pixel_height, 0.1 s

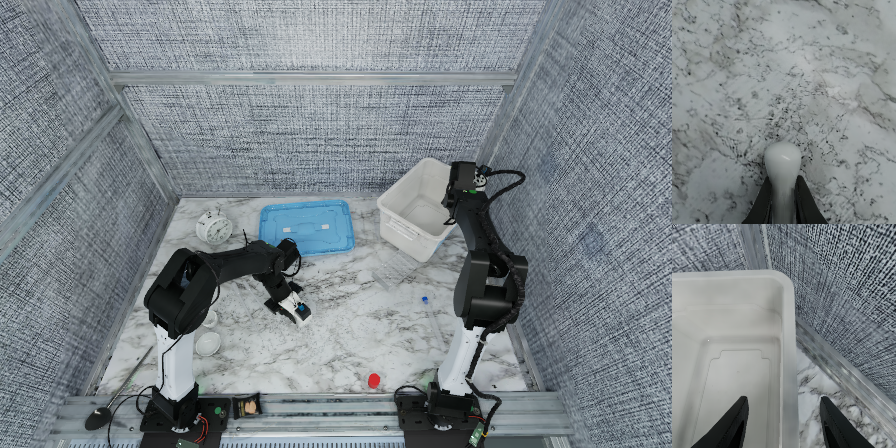R 393 676 647, 49 65 58, 74 4 -67, 51. L -115 861 370, 36 87 -34, -70 1 -71, 18. Camera 877, 0 77 64, 100 0 0

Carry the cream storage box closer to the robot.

R464211174497501501499 L296317016500500500482
